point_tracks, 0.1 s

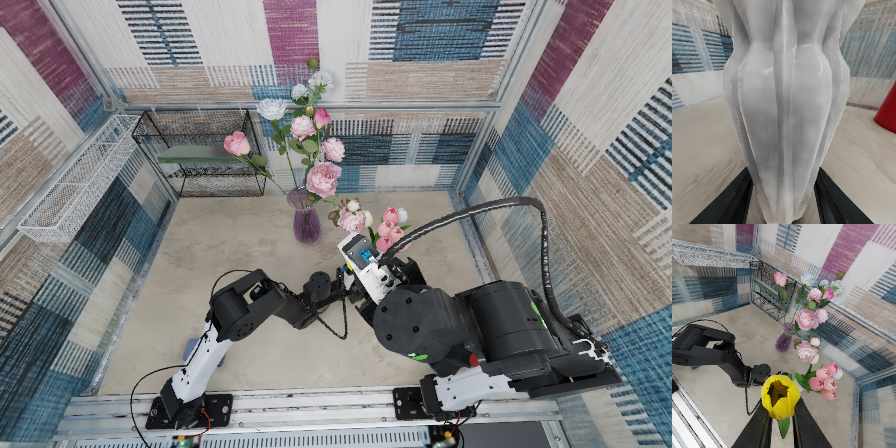R 37 64 455, -49 -41 77, 75 -65 13, 16. L 102 156 887, 88 -34 34, 48 68 -56, 54. Camera 857, -1 -62 -79
0: (411.3, 313.9, 0.363)
1: (350.9, 272.0, 0.453)
2: (367.6, 257.0, 0.458)
10: (334.9, 290.9, 0.846)
11: (375.7, 284.1, 0.866)
12: (362.7, 265.6, 0.907)

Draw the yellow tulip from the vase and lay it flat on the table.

0: (401.6, 325.1, 0.384)
1: (348.9, 286.3, 0.479)
2: (356.6, 277.0, 0.481)
10: (335.7, 288.4, 0.852)
11: (377.2, 288.2, 0.858)
12: (369.9, 270.5, 0.896)
